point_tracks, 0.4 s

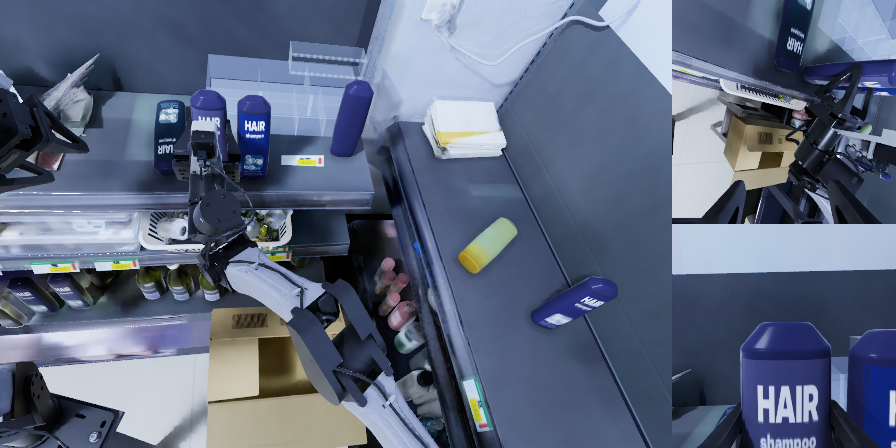R -215 -167 651, -4 -98 21, 97 1 23, 56. L -356 -83 491, 29 11 95, 82 -54 -18, 62. Camera 698, 20 -54 -82
0: (207.8, 193.9, 0.626)
1: (186.5, 124.9, 0.642)
2: (233.0, 128.0, 0.660)
10: (-58.6, 126.1, 0.377)
11: (82.1, 140.9, 0.484)
12: (38.0, 177.5, 0.499)

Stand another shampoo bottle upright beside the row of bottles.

0: (208.5, 197.0, 0.630)
1: (199.9, 128.9, 0.650)
2: (221.3, 130.3, 0.658)
10: (-58.7, 126.5, 0.377)
11: (82.2, 141.1, 0.484)
12: (37.9, 177.8, 0.499)
